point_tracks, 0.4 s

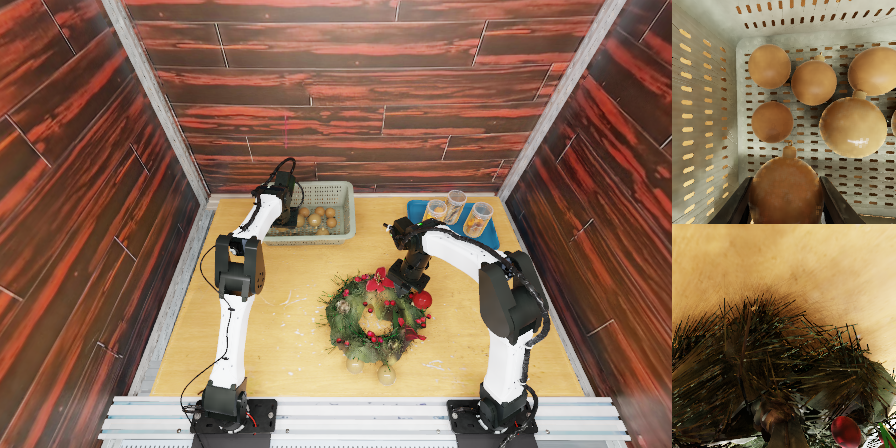R 185 201 903, -17 76 63, 79 49 -38, 0. L -185 -1 1079, -12 29 95, 99 7 11, 47. Camera 892, -1 -64 -77
0: (413.4, 265.8, 0.827)
1: (397.0, 291.8, 0.907)
2: (403.0, 295.7, 0.899)
10: (280.9, 212.3, 0.965)
11: (292.2, 224.4, 1.082)
12: (272.5, 223.0, 1.075)

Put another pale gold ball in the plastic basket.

0: (412.1, 271.0, 0.849)
1: (398.1, 296.3, 0.929)
2: (404.2, 300.2, 0.921)
10: (280.4, 214.7, 0.980)
11: (289.9, 226.8, 1.097)
12: (272.0, 225.3, 1.089)
